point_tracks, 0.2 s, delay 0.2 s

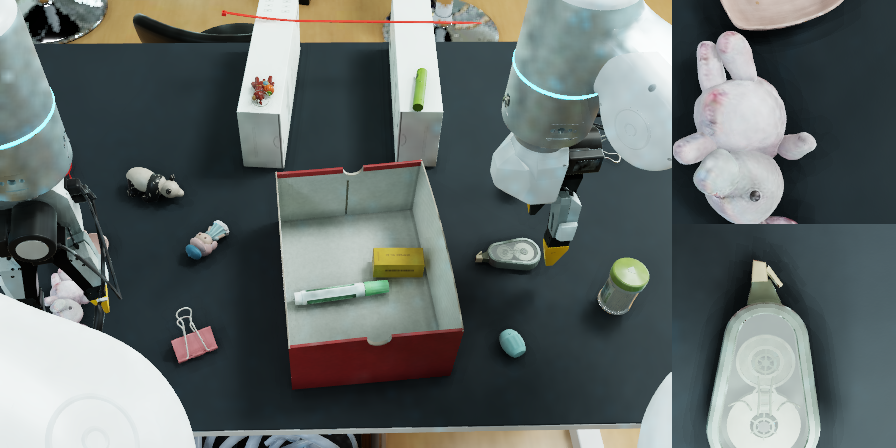R 271 13 1007, -1 62 78, -10 -78 62, 74. L -310 102 900, -2 62 78, 98 -16 15, 62. Camera 843, 1 -62 -78
0: (563.7, 172.0, 0.914)
1: (550.9, 262.3, 0.979)
2: (532.4, 206.5, 1.036)
10: (44.5, 250.1, 0.806)
11: (108.8, 305.0, 0.906)
12: (36.8, 317.1, 0.893)

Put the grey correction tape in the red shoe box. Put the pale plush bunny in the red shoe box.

0: (563.8, 171.8, 0.914)
1: (550.9, 262.1, 0.978)
2: (532.3, 206.3, 1.036)
10: (28.9, 256.7, 0.807)
11: (94.8, 308.8, 0.909)
12: (22.5, 325.1, 0.893)
